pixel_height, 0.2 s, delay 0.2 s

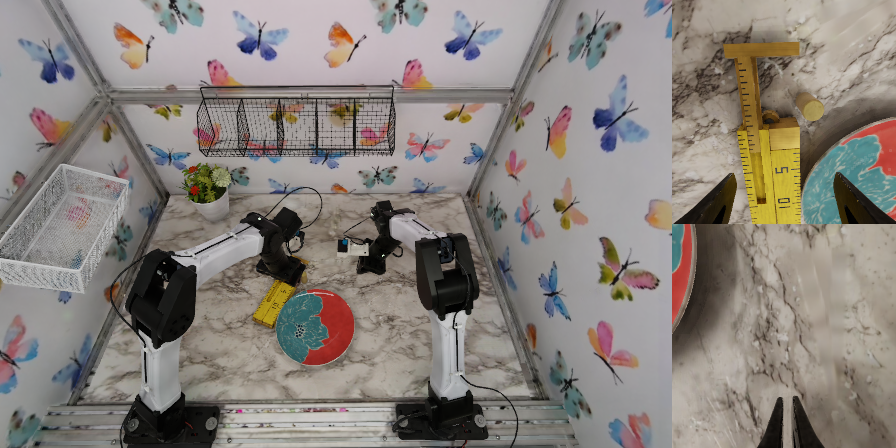R 74 848 514, -43 90 -5, 8 9 99, 7. L -140 811 468, 11 99 9, 90 -6 -43, 76. Camera 884, 0 77 63, 100 0 0

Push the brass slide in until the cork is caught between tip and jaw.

R359263070507499507499 L285275066504496505499
